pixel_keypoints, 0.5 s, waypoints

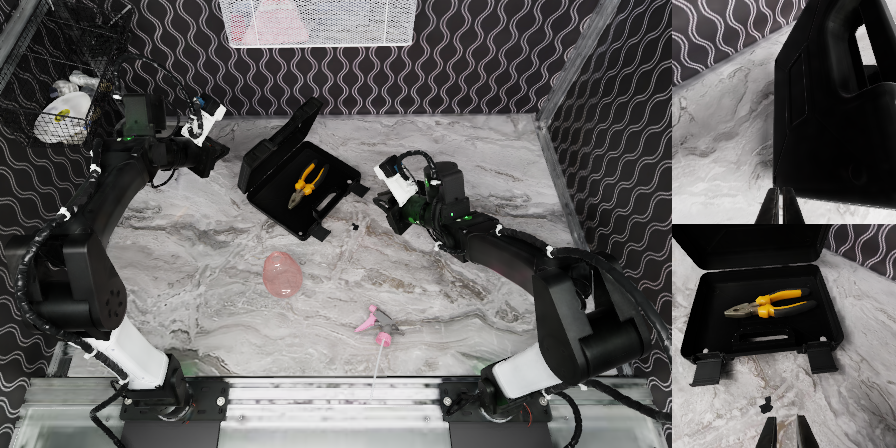R 95 -52 860, -61 -24 75, 69 -62 36, 11. L -238 -155 855, 50 -19 85, 78 52 -34, 4. Camera 852, -2 -51 -86

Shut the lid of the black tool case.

R588482500540469501548458499 L374400513419396513412391510
